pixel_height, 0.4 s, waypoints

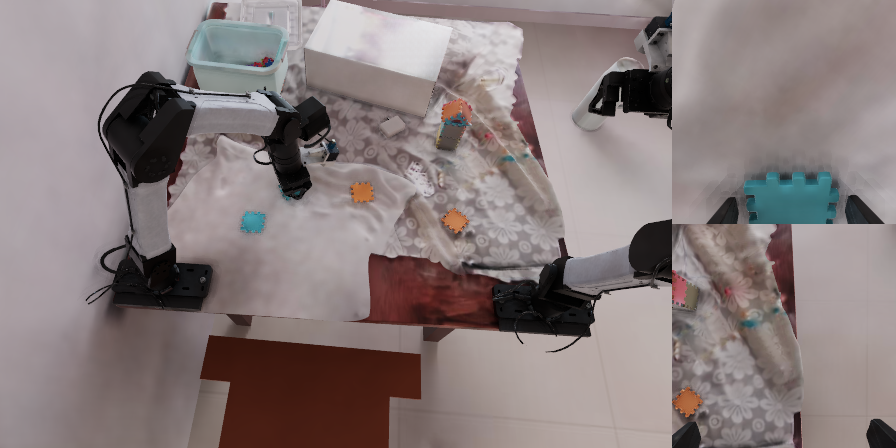R 502 519 486, 3 89 45, 100 0 -6, 95. L -94 801 503, 2 100 1, 38 0 -92, 65. Camera 819, 1 89 45, 100 -1 0

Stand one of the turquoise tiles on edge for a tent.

L292186014500500501494
